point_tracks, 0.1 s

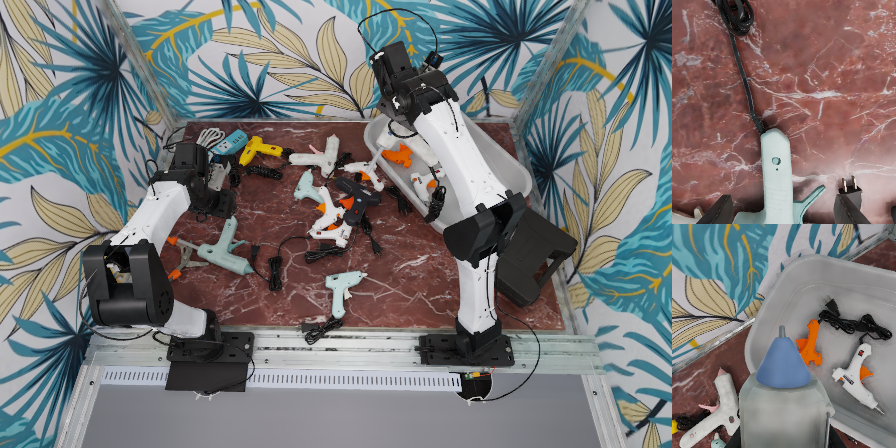R 158 -262 834, 21 -26 94, 84 54 -4, 40. L -292 -45 950, 9 12 99, 98 18 -12, 57. Camera 928, -2 -49 -87
0: (403.6, 105.9, 0.721)
1: (394.6, 101.1, 0.836)
2: (417.0, 115.3, 0.833)
10: (201.8, 197.4, 0.832)
11: (237.0, 209.1, 0.946)
12: (209.0, 204.0, 0.955)

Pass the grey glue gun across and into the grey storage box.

0: (404.6, 106.9, 0.715)
1: (401.7, 107.7, 0.829)
2: (409.3, 112.4, 0.828)
10: (197.5, 203.3, 0.828)
11: (231.9, 219.6, 0.940)
12: (203.2, 215.4, 0.947)
